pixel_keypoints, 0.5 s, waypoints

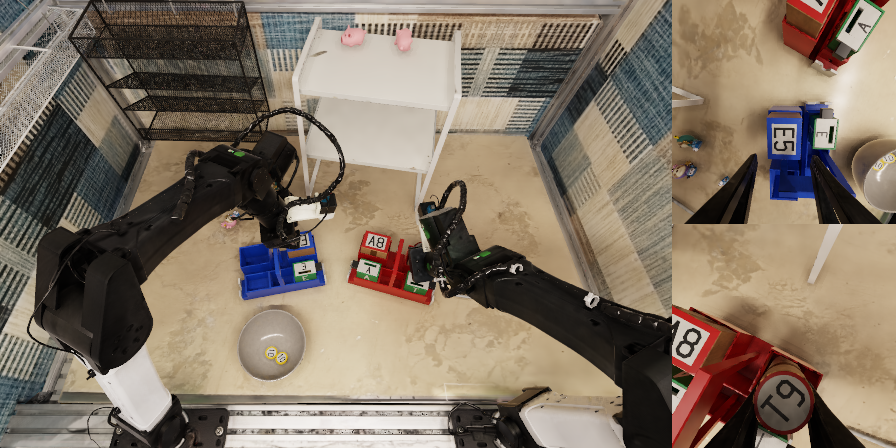R 186 73 737, -8 0 100, 98 -16 8, 43. L -90 20 714, 27 43 86, 19 85 -48, 52. Camera 744, -1 -52 -86

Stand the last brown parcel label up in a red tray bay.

R608561504574556503597550503 L432474500459535502455495498
